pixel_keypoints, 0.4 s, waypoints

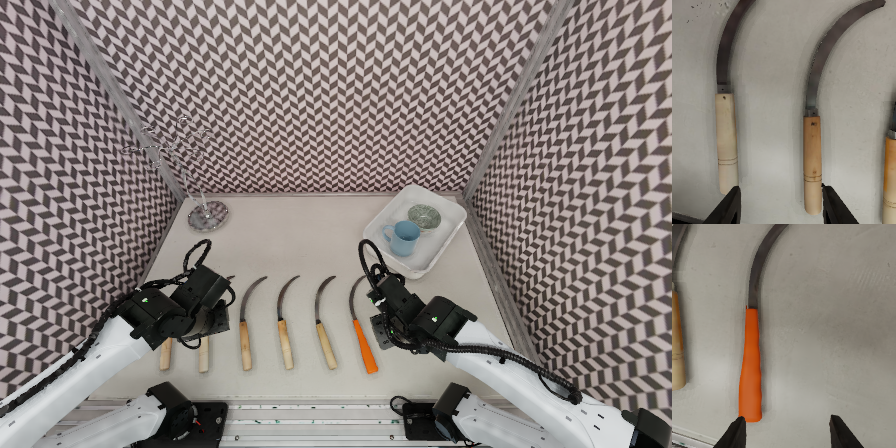R 120 241 648, -12 32 94, 93 -28 22, 45. L -294 234 658, -9 33 94, 96 -22 17, 46. Camera 798, -1 -63 -78

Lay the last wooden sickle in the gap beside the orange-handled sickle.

R570651500539659498566643500 L360643500395637501364649499
